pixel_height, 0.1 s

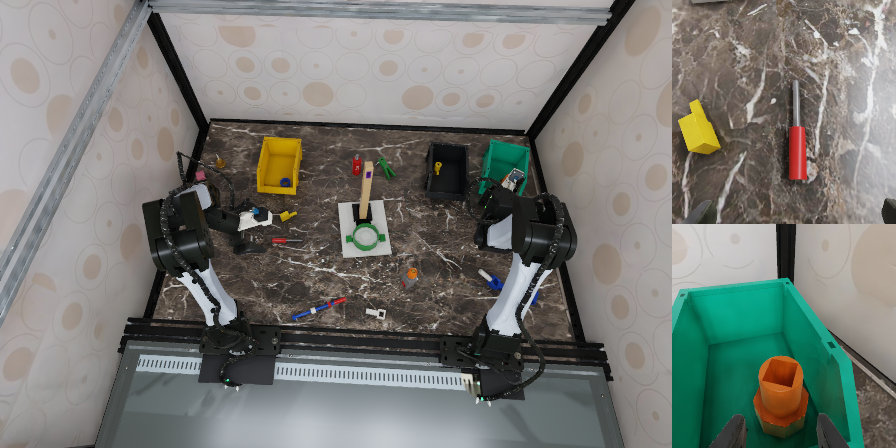R 505 917 603, 52 26 81, 84 -1 -54, 41. L -211 929 455, 70 71 4, 3 2 -100, 93. Camera 978, 0 89 47, 100 0 0

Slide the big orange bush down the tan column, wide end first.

R507185056498500500499 L263235049500500500501
